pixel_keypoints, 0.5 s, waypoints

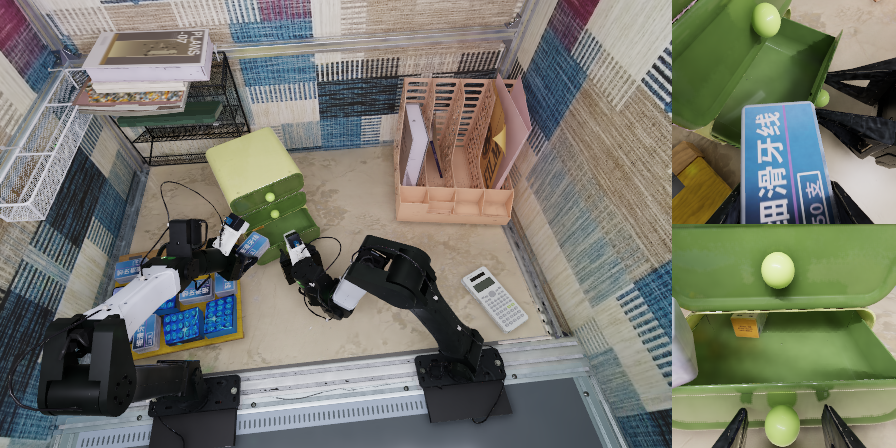R -122 68 980, -46 -56 69, 88 -40 25, 50. L -232 79 912, 51 -5 86, 78 44 -44, 55. Camera 901, -2 -55 -84

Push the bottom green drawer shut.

R462552539434523537458505538 L357547500406554490401540475
